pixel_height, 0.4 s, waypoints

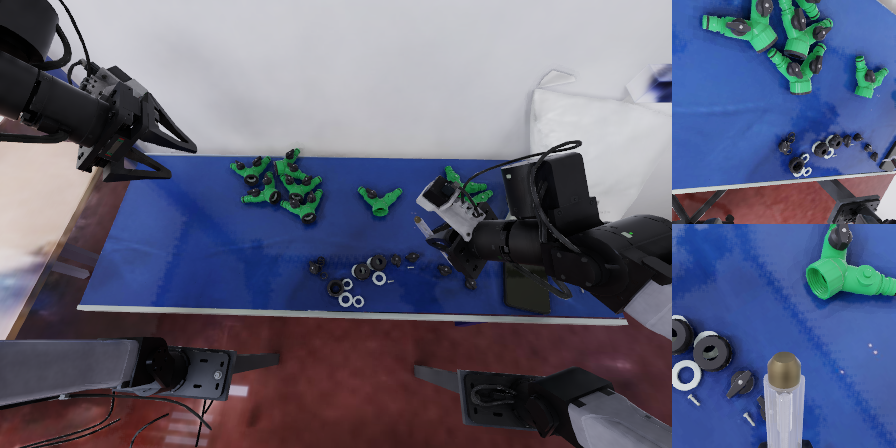R 158 441 177, -46 81 37, 62 0 78, 12. L -245 299 250, 48 86 14, 81 -50 30, 61. Camera 548, -3 90 43, 100 4 0

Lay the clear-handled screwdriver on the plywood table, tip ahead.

R395217147536484530494 L209169236466487472492
